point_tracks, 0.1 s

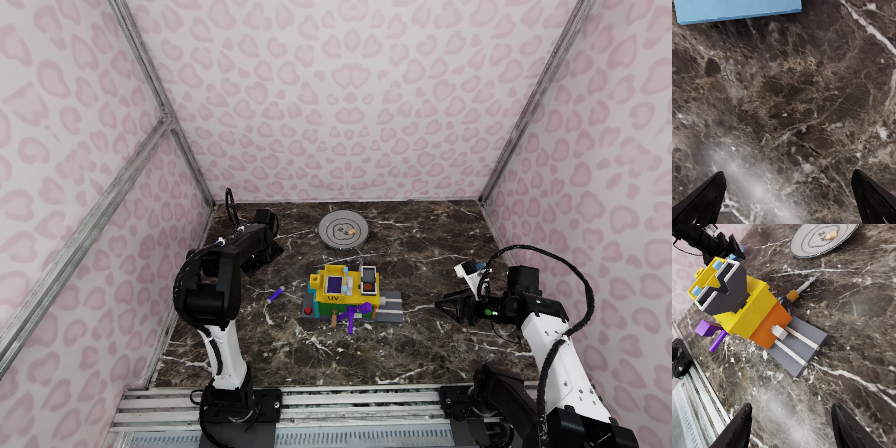R 286 204 765, -72 4 69, 68 -13 72, 53. L -254 133 981, -23 43 87, 68 -57 46, 94. Camera 874, 0 -66 -75
0: (494.5, 308.4, 0.682)
1: (438.6, 305.8, 0.739)
2: (450.1, 296.9, 0.791)
10: (261.0, 250.9, 0.876)
11: (273.9, 252.9, 1.007)
12: (247.1, 274.2, 0.955)

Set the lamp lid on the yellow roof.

0: (494.5, 308.3, 0.682)
1: (438.5, 305.7, 0.739)
2: (450.1, 296.7, 0.792)
10: (253.9, 238.4, 0.902)
11: (255.3, 237.0, 1.024)
12: (238.0, 250.1, 0.989)
